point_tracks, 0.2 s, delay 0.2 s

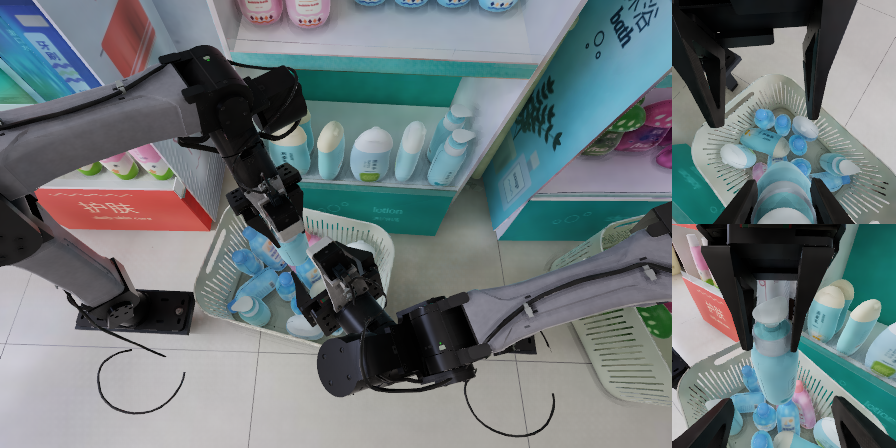R -26 58 540, -55 -58 60, 81 -55 21, 74. L -73 13 550, 36 80 48, -85 50 -18, 39. Camera 905, 0 -39 -92
0: (367.0, 323.4, 0.468)
1: (292.1, 281.7, 0.531)
2: (343.9, 245.5, 0.550)
10: (249.4, 163.1, 0.492)
11: (270.1, 242.8, 0.544)
12: (304.4, 223.0, 0.555)

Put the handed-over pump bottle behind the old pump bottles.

0: (367.0, 323.4, 0.468)
1: (291.9, 282.0, 0.531)
2: (344.2, 245.4, 0.550)
10: (255.1, 158.6, 0.472)
11: (290.3, 233.9, 0.528)
12: (301.9, 226.6, 0.532)
